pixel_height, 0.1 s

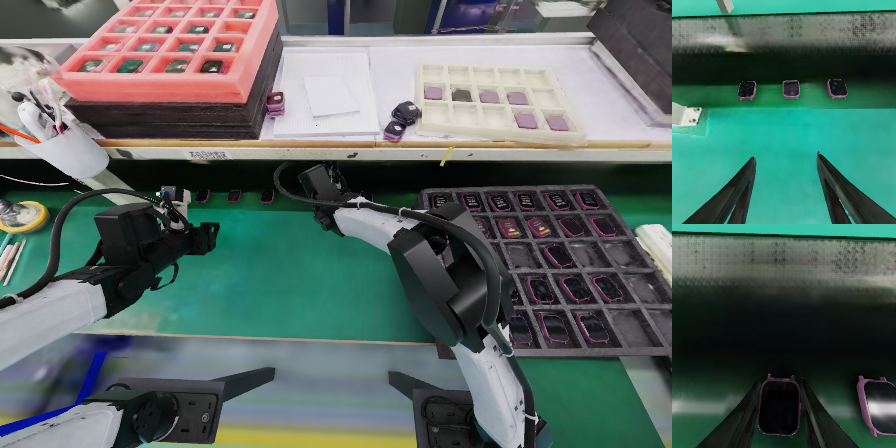R -22 547 405, 2 65 76, 100 -1 -2, 39. L -336 485 263, 1 66 75, 100 0 -1, 60. Camera 565, -2 88 48, 100 2 0

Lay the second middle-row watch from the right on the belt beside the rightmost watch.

R332193018500500500521 L203227079500500500499
